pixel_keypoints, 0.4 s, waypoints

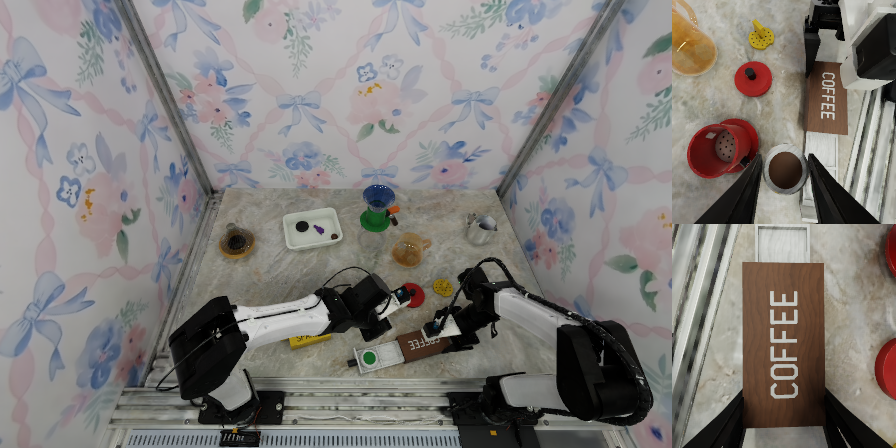R 289 317 846, -42 65 63, -25 -76 60, 66. L 123 250 801, 55 33 77, 36 73 -58, 47. Camera 879, 1 -63 -78

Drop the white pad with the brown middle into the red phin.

R634641500607682515600658486 L517599533545622534535594526
